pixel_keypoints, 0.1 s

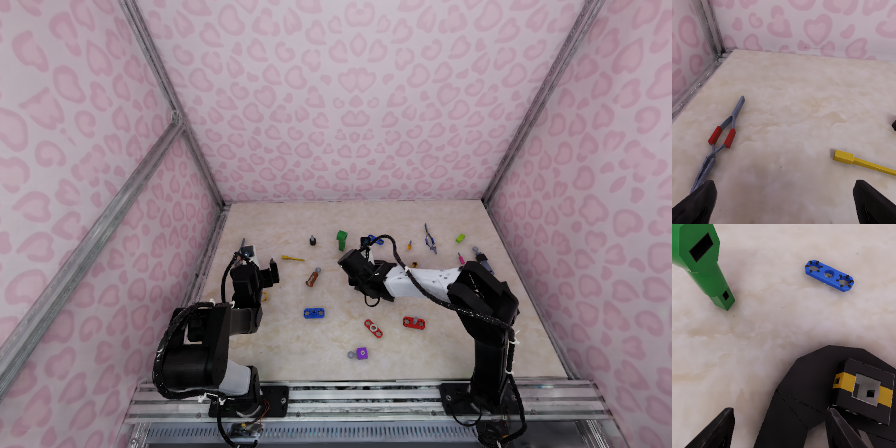R 92 149 935, 2 -7 100, 100 -1 -2, 58. L -257 132 920, -13 -45 88, 99 -14 8, 92. Camera 872, -1 -66 -75

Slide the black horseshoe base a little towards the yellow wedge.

R532593478523572482543574475 L418595500
